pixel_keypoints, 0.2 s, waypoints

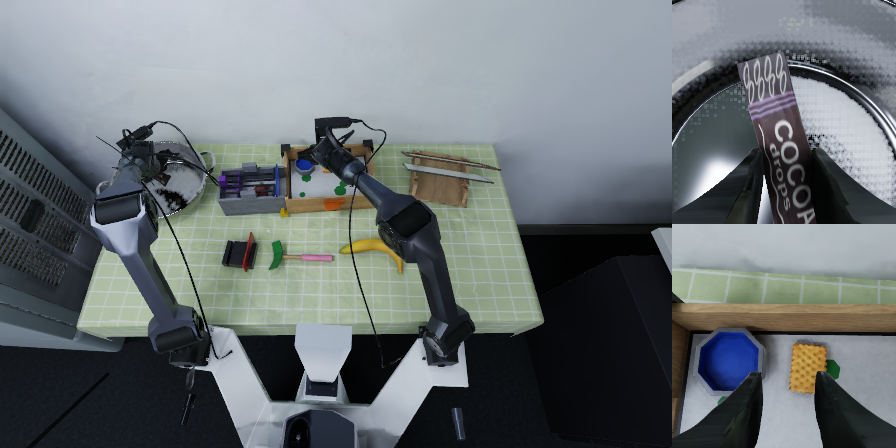R -36 -200 1006, -9 -16 98, 99 -8 8, 26. L -542 -153 1042, -33 8 94, 70 -65 30, 25. Camera 938, 2 -46 -89

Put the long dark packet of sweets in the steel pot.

R484389507476393507488392506 L314416523325426518316436522
